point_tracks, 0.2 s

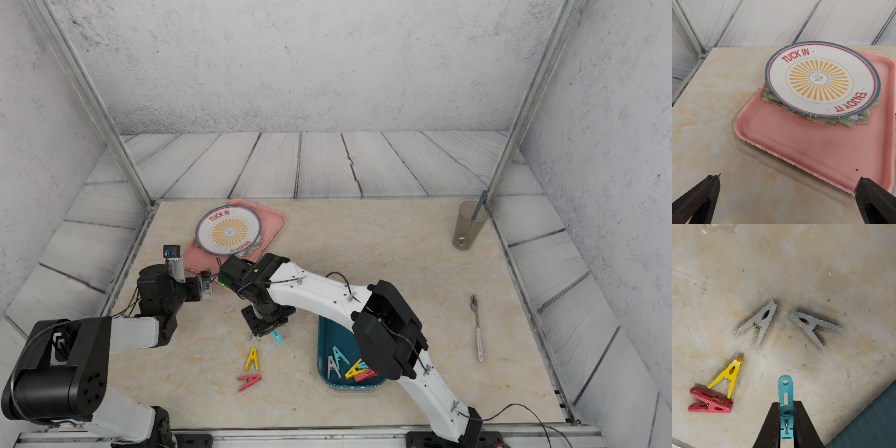R -153 236 852, -9 57 82, 82 -42 39, 11. L -384 129 947, -5 -35 93, 100 -3 5, 93. Camera 875, 0 -67 -74
0: (267.8, 304.5, 0.754)
1: (264.9, 327.8, 0.846)
2: (276.8, 320.8, 0.858)
10: (171.8, 298.4, 0.834)
11: (210.8, 272.6, 0.949)
12: (166.6, 274.1, 0.944)

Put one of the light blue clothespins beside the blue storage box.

0: (267.8, 313.9, 0.794)
1: (268.3, 334.0, 0.888)
2: (275.5, 329.7, 0.895)
10: (171.8, 298.4, 0.834)
11: (211.0, 272.5, 0.949)
12: (166.5, 274.1, 0.944)
